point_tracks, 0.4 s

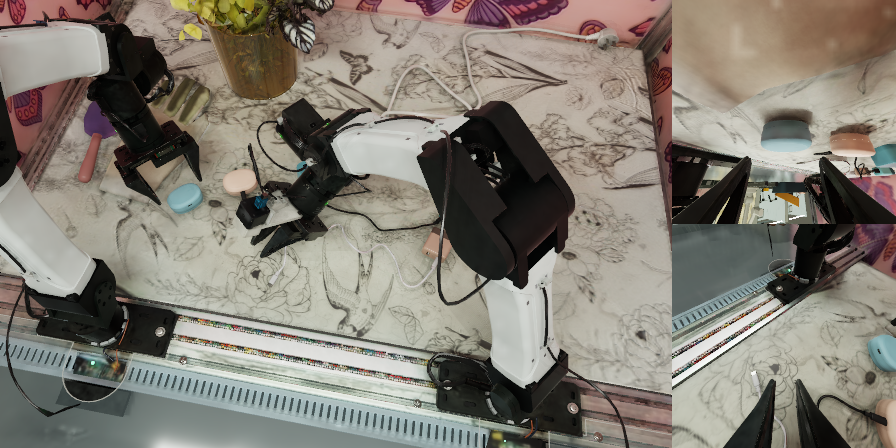R -113 32 701, -66 67 35, -61 -74 28, 23. L -264 -64 747, 25 69 68, 81 -53 24, 73. Camera 700, 0 -43 -90
0: (313.0, 191.1, 0.660)
1: (271.2, 255.5, 0.695)
2: (255.4, 234.2, 0.707)
10: (136.2, 124.4, 0.666)
11: (201.2, 171.2, 0.759)
12: (150.4, 200.2, 0.736)

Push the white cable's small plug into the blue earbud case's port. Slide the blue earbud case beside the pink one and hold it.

0: (311.8, 199.4, 0.659)
1: (284.7, 275.0, 0.681)
2: (262.4, 258.2, 0.693)
10: (136.2, 124.4, 0.666)
11: (201.3, 171.1, 0.759)
12: (150.3, 200.2, 0.736)
